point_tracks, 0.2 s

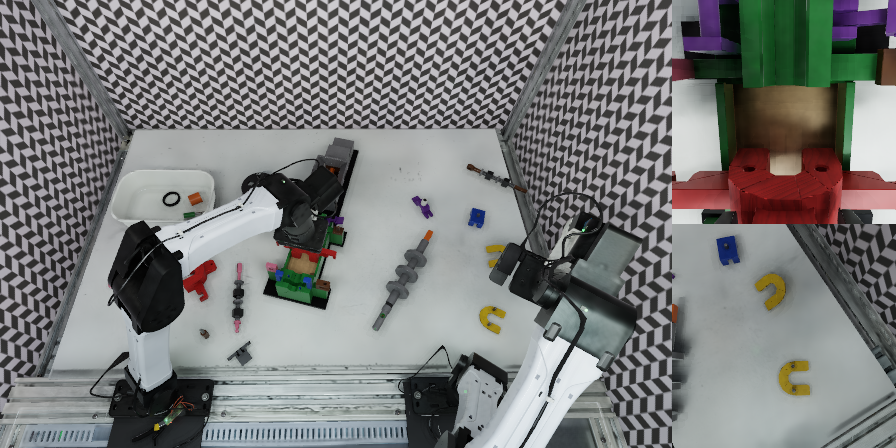R 336 89 646, 28 -3 96, 87 43 -25, 105. L -67 39 883, 5 31 95, 97 22 -12, 44. Camera 880, 1 -52 -85
0: (559.0, 292.3, 0.531)
1: (502.9, 261.0, 0.661)
2: (579.1, 296.1, 0.630)
10: (298.5, 224.8, 0.769)
11: (319.8, 244.4, 0.879)
12: (292.3, 238.1, 0.887)

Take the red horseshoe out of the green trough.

0: (558.9, 292.3, 0.531)
1: (503.0, 260.9, 0.661)
2: (579.1, 296.1, 0.630)
10: (298.0, 224.6, 0.768)
11: (309.7, 242.0, 0.881)
12: (301.2, 240.1, 0.883)
